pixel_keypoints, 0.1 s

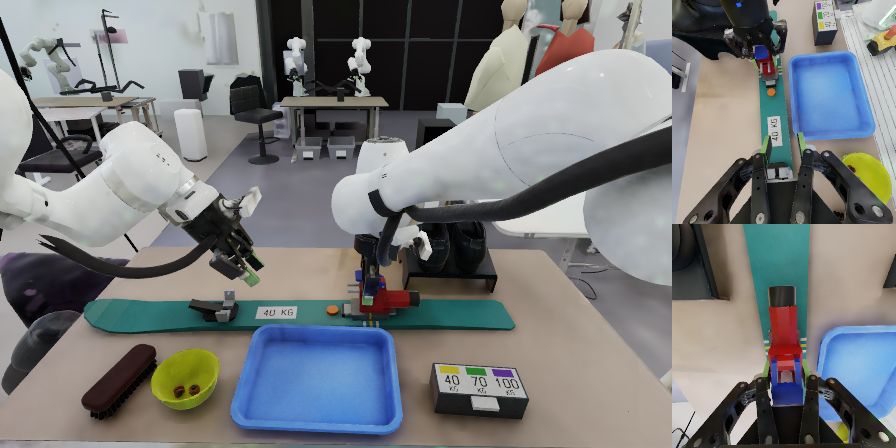R 68 152 821, -5 88 47, -1 47 -88, 45. L -162 97 744, 58 72 39, 0 47 -88, 42. Camera 590, 0 -88 -47

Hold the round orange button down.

R536534500530586508531621491 L378509500417585504423560497
